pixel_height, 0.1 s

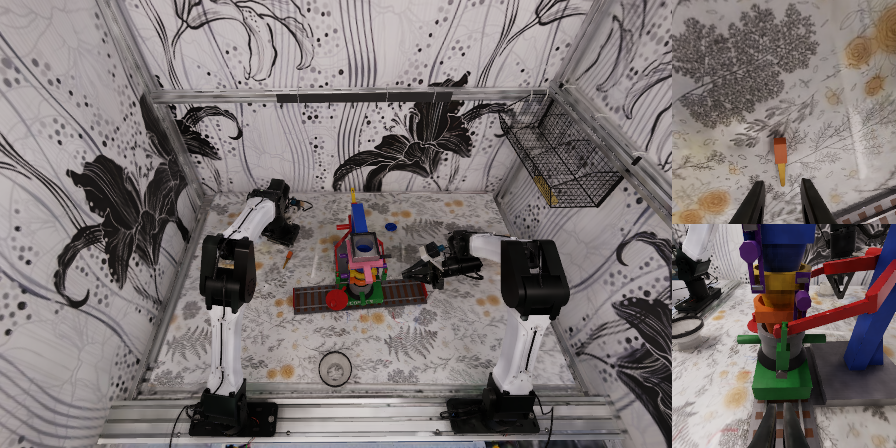R 193 785 465, -97 22 -7, -7 2 100, 7. L -162 822 605, 10 98 17, 93 -3 -38, 26. Camera 897, -1 77 64, 100 1 0

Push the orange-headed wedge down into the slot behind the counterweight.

R407274113500500500499 L286246062493494508501
